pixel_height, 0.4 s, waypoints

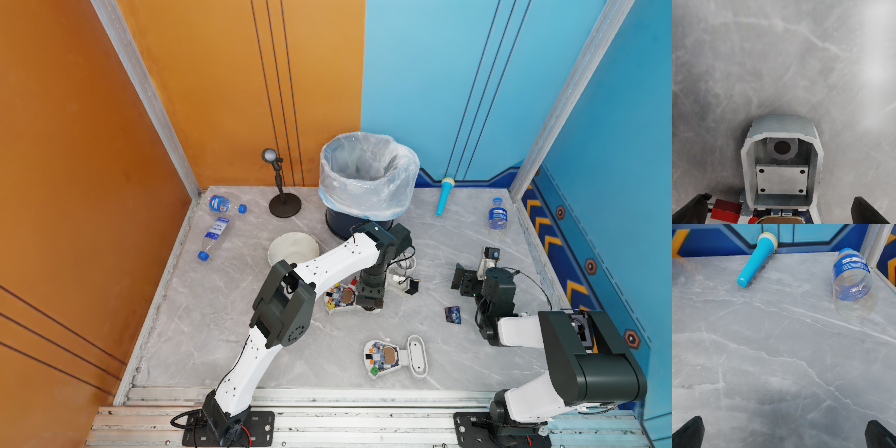R 380 811 497, 14 41 90, 99 0 -16, 93. L 83 822 429, 1 100 1, -19 1 -98, 83. Camera 882, -1 77 63, 100 1 0

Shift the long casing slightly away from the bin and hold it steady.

L369301018500500500499
